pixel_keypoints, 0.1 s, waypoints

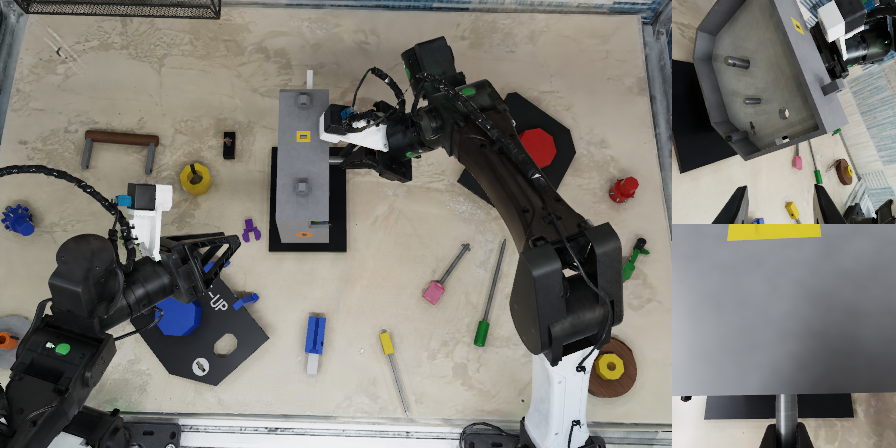R 20 -94 938, -71 22 67, 1 -95 31, 12. L -146 25 832, 76 -42 50, 58 9 -81, 34. Camera 1002, 1 -30 -95

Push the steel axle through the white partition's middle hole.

R574367501509417502509391500 L302595501395533503379526498
